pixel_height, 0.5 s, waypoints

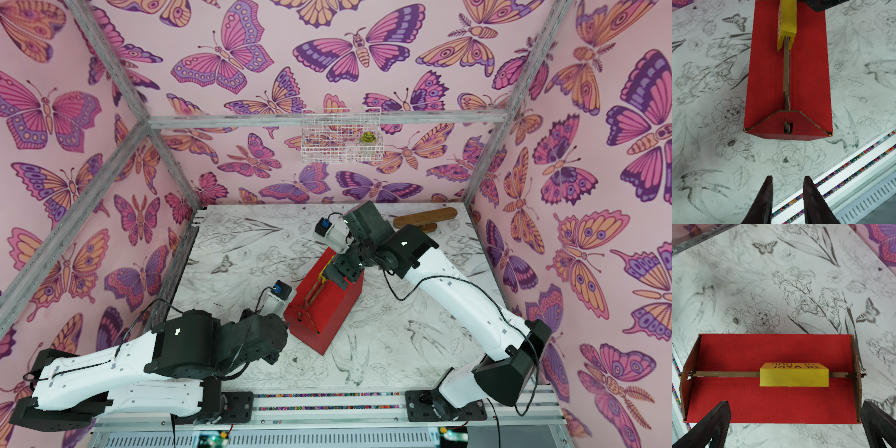R -6 606 379, -52 78 35, 51 -4 86, 91. L -127 624 230, 33 76 56, 85 1 -52, 23. Camera 906, -1 77 63, 100 1 0

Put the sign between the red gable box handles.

R345260326497501499501 L282324282500500500501
